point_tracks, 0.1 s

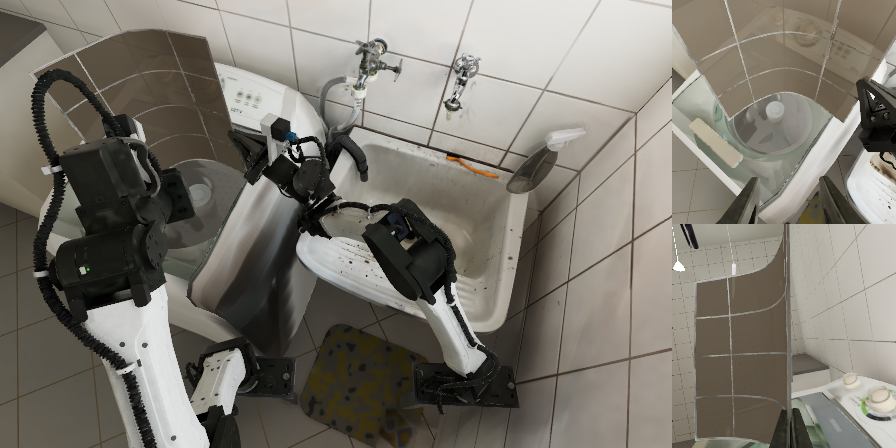R -198 -174 722, -79 -60 -14, 44 -70 56, 2. L -268 -59 565, -24 -39 89, 95 -27 14, 40. Camera 1140, -1 -48 -88
0: (283.9, 173.1, 0.739)
1: (231.1, 138.2, 0.716)
2: (237.8, 131.8, 0.729)
10: (143.6, 213.8, 0.458)
11: (180.5, 180.5, 0.569)
12: (140.7, 190.3, 0.560)

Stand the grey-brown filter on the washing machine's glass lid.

0: (277.6, 166.0, 0.774)
1: (227.3, 131.0, 0.743)
2: (233.3, 124.6, 0.751)
10: (143.6, 213.9, 0.458)
11: (180.9, 180.3, 0.569)
12: (140.4, 190.3, 0.560)
